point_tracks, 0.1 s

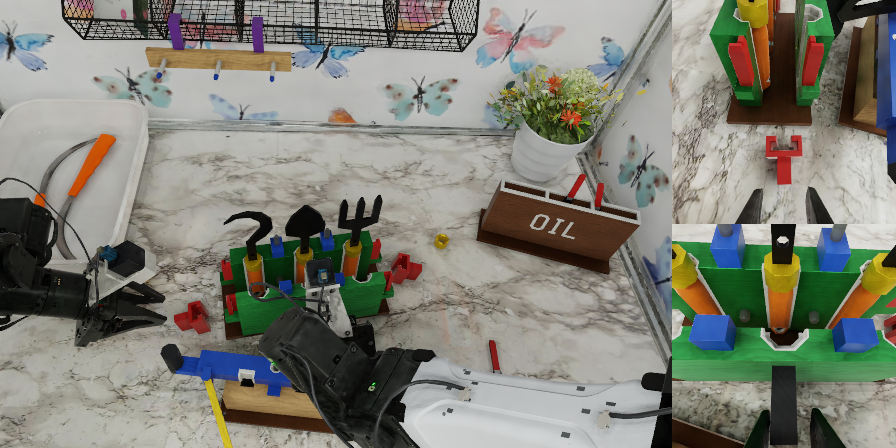R -19 136 667, -18 -19 96, 98 -15 15, 28. L -246 114 681, 76 23 60, 21 79 -57, 29. Camera 698, 6 -59 -80
0: (338.3, 371.3, 0.551)
1: (303.5, 331.2, 0.663)
2: (339.7, 324.6, 0.670)
10: (54.9, 295.4, 0.609)
11: (152.9, 325.5, 0.667)
12: (153.0, 292.8, 0.696)

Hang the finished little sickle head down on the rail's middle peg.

0: (337.9, 368.3, 0.539)
1: (300.5, 326.1, 0.650)
2: (338.3, 319.8, 0.658)
10: (54.9, 295.3, 0.609)
11: (152.9, 325.7, 0.667)
12: (153.0, 292.7, 0.696)
